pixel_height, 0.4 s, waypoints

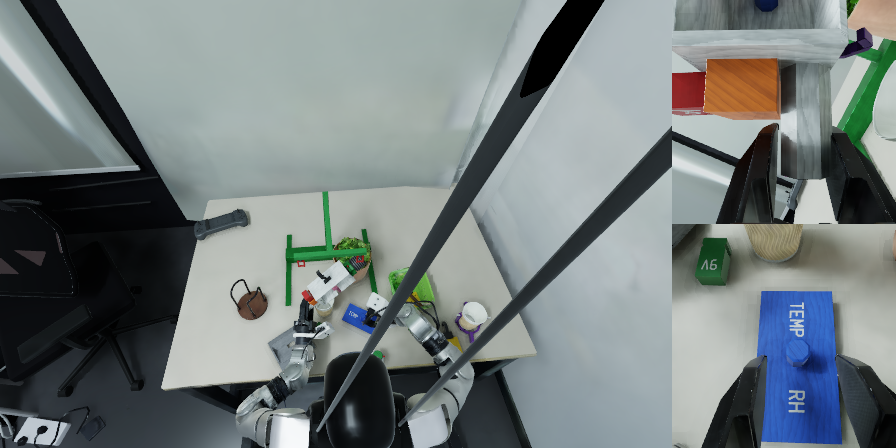R 94 966 383, -64 70 30, 44 2 90, 40. L -95 890 404, 4 -20 98, 34 92 18, 24. Camera 1023, -1 78 62, 100 1 0

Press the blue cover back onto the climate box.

R362318028501503499501 L308301132500500500476
